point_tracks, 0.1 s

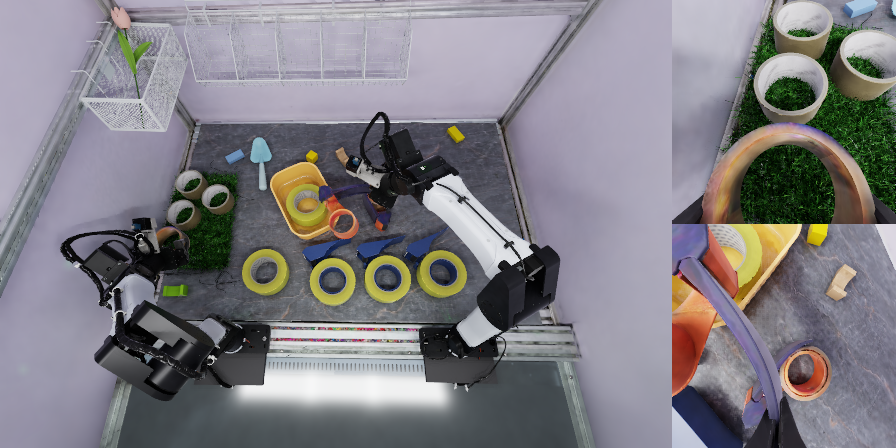R 101 -94 770, -31 0 95, 44 -89 14, 3. L -469 58 813, -7 -41 91, 99 -13 2, 86. Camera 851, -3 -38 -93
0: (396.5, 182.8, 0.656)
1: (371.7, 192.6, 0.769)
2: (375.4, 185.1, 0.772)
10: (147.7, 267.8, 0.703)
11: (188.7, 242.0, 0.813)
12: (151.1, 247.0, 0.812)

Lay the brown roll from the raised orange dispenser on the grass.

0: (396.5, 182.9, 0.657)
1: (372.1, 192.2, 0.769)
2: (375.2, 185.7, 0.772)
10: (154.6, 270.8, 0.740)
11: (185.7, 246.0, 0.849)
12: (163.3, 248.7, 0.847)
